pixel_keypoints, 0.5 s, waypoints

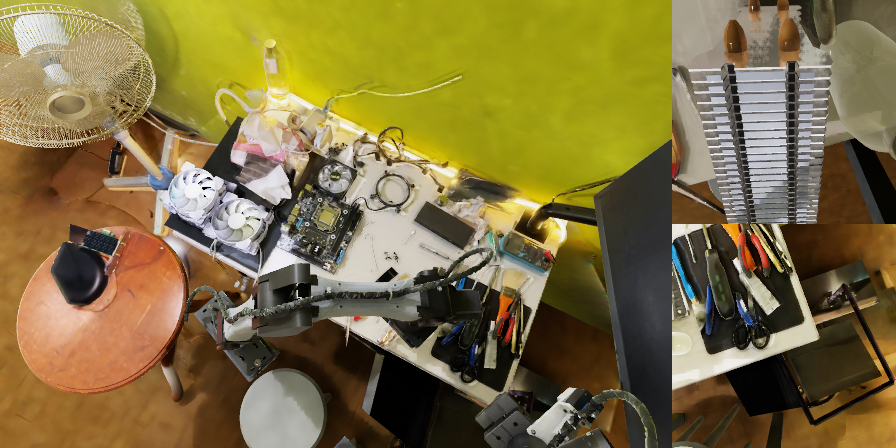R 288 309 639, 33 0 94, 68 69 -24, 93. L 140 226 902, -7 45 89, 67 68 -29, 47. Camera 1020, 0 -36 -93

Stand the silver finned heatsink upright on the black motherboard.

R694858500657753501716845499 L579630527572668523553638519
